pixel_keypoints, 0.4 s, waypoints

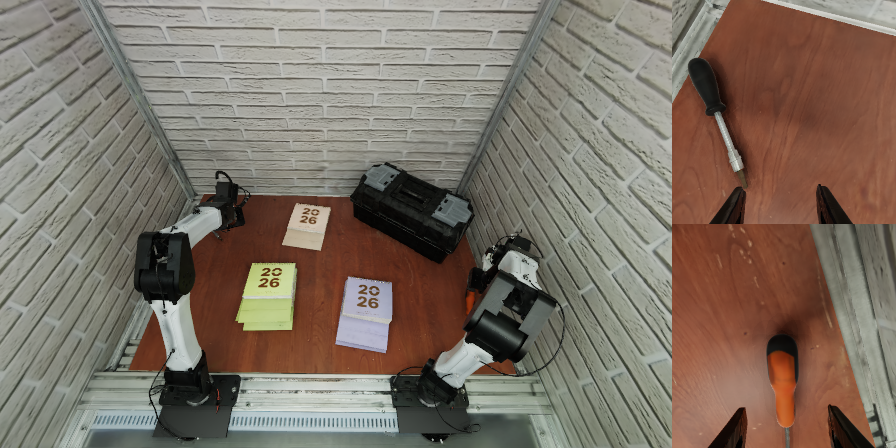R 444 209 870, 5 50 87, 93 29 -22, 55. L -388 -12 1017, -31 8 95, 92 -23 32, 46. Camera 876, 1 -63 -77

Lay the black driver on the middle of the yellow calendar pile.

R659581500627593501655607499 L356466535369469532352488525
